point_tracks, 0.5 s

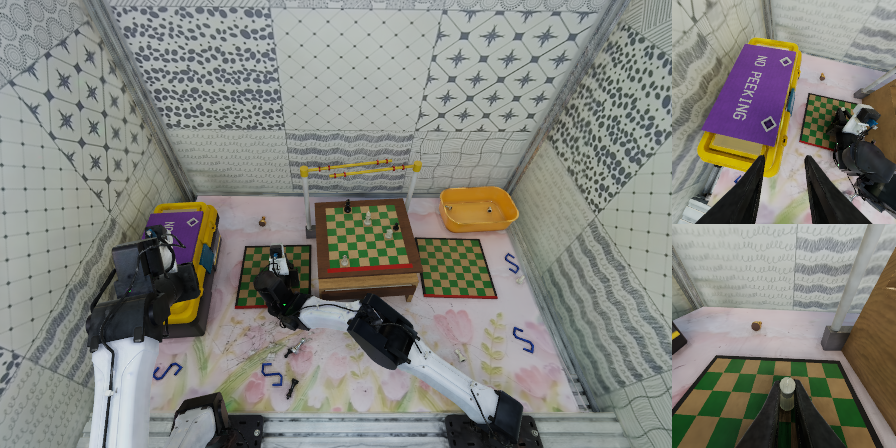R -163 103 995, -9 -62 78, 100 -7 6, 12. L -328 109 691, -19 -8 98, 97 -19 17, 40. Camera 879, 1 -63 -78
0: (280.2, 288.8, 0.901)
1: (276.6, 258.5, 0.994)
2: (287.3, 257.7, 0.996)
10: (161.1, 292.3, 0.574)
11: (194.8, 272.8, 0.697)
12: (165.0, 279.1, 0.686)

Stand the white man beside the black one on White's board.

0: (279.1, 289.3, 0.898)
1: (277.4, 258.8, 0.991)
2: (284.1, 258.3, 0.992)
10: (161.2, 292.3, 0.574)
11: (194.8, 272.8, 0.696)
12: (165.0, 279.1, 0.686)
